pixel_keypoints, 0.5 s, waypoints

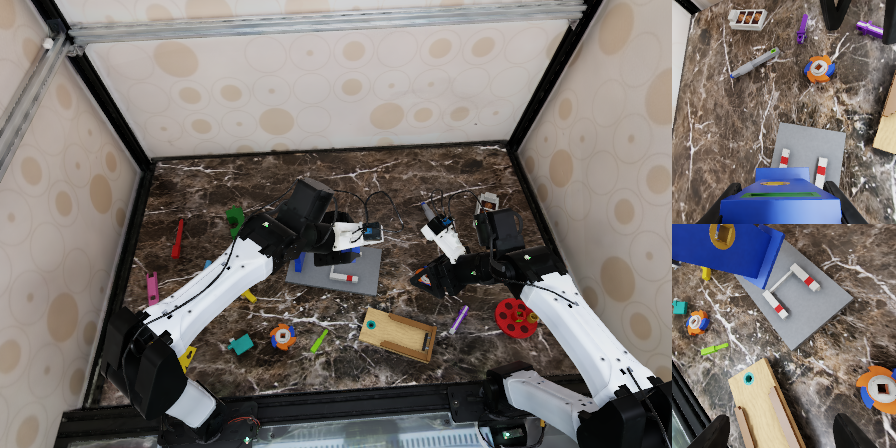R 187 104 828, -64 18 75, 68 -33 66, 63. L 36 37 815, 63 10 77, 6 98 -18, 52. Camera 927, 0 -54 -84

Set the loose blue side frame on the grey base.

R637579483571585489593543478 L505491639541538590543521593
